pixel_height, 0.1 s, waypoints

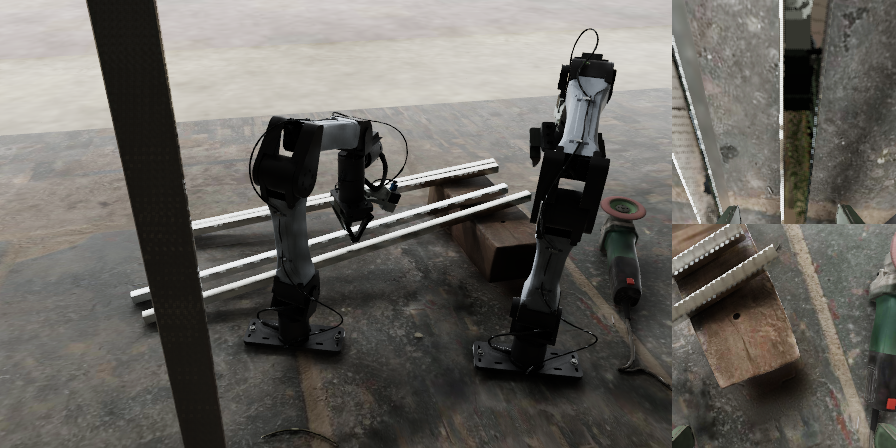R 457 530 1072, 9 88 46, 99 -2 -16, 92. L 33 713 1097, 1 100 0, 34 -1 -94, 50. Camera 836, 0 53 85, 100 0 0

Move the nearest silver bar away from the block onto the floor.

L351243092500500500500
